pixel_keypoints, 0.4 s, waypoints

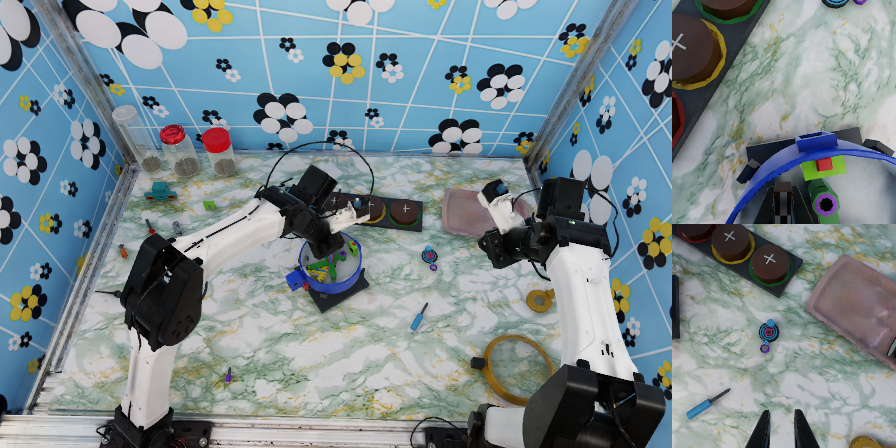R 299 37 814, -24 4 97, 91 -33 23, 15. L 4 43 925, 46 32 83, 38 77 -51, 10. Camera 884, 1 -56 -83

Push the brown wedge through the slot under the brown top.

R692529500644531501656524499 L474502493502535496499524491
